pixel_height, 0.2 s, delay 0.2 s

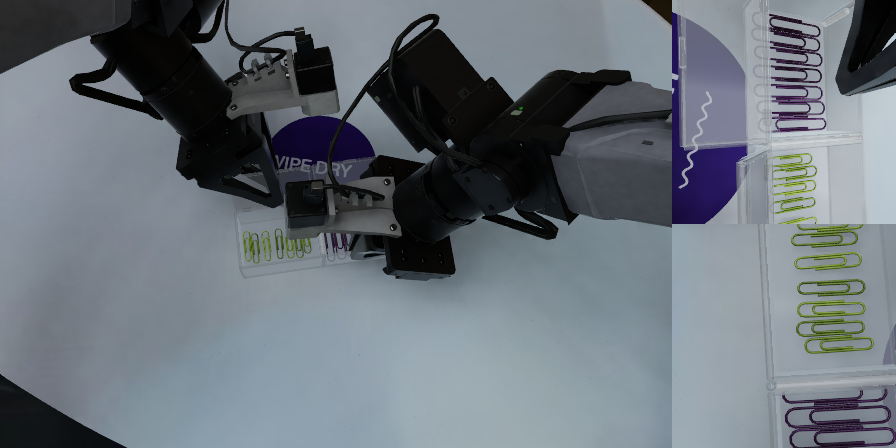R 26 532 179, -48 87 -6, -10 2 99, 4. L -60 503 232, 51 79 -34, 11 -45 -89, 27. Camera 567, 0 93 36, 100 0 0

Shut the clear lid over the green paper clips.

R361249035500500500499 L266187075501500499499
